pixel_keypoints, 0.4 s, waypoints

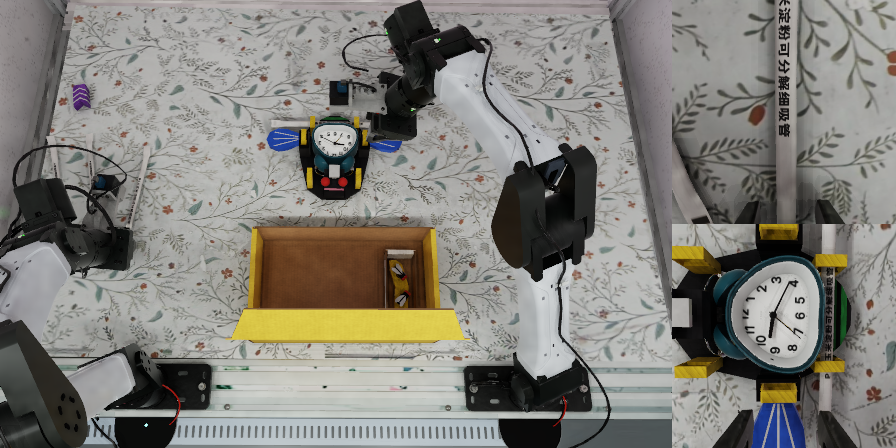R 63 -167 875, -41 24 88, 2 -96 27, 40. L -371 35 879, 3 -2 100, 99 10 -3, 29. Camera 867, 1 -31 -95

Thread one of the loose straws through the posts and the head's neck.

R574303485536374488535329485 L252536506300530505275525505
